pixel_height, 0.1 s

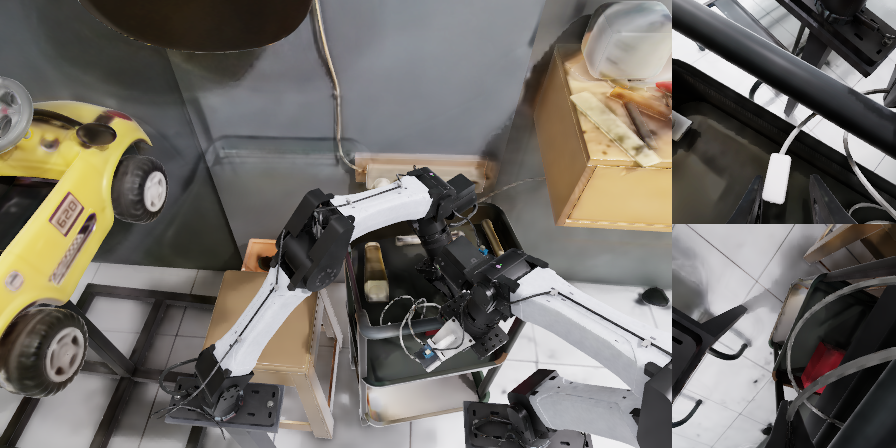R 169 810 348, -14 99 3, -54 -10 83, 2. L 192 821 455, 39 75 -54, -76 -7 -65, 35. Camera 887, -5 79 61, 100 6 0

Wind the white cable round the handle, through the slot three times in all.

R458344077500500500498 L466291074504498495499
